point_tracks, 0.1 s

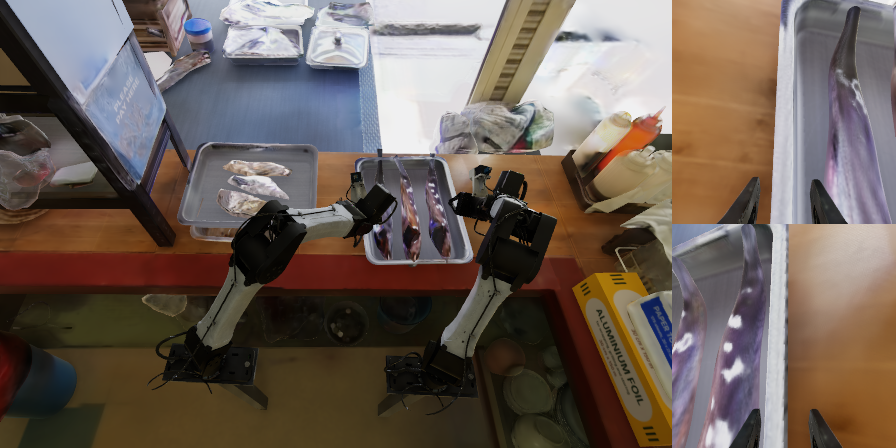R 363 -62 1071, -30 -16 94, 93 17 33, 34. L 78 -46 1049, 8 -23 97, 98 -14 -11, 36. Camera 898, 3 -54 -84
0: (484.3, 208.2, 0.958)
1: (449.2, 201.9, 1.062)
2: (463.9, 205.2, 1.080)
10: (362.3, 217.3, 0.933)
11: (371.9, 207.2, 1.046)
12: (353.2, 209.9, 1.053)

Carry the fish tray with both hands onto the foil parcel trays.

0: (484.2, 208.6, 0.960)
1: (449.4, 202.3, 1.064)
2: (463.9, 205.7, 1.081)
10: (361.8, 218.3, 0.937)
11: (371.1, 208.0, 1.050)
12: (352.4, 210.8, 1.056)
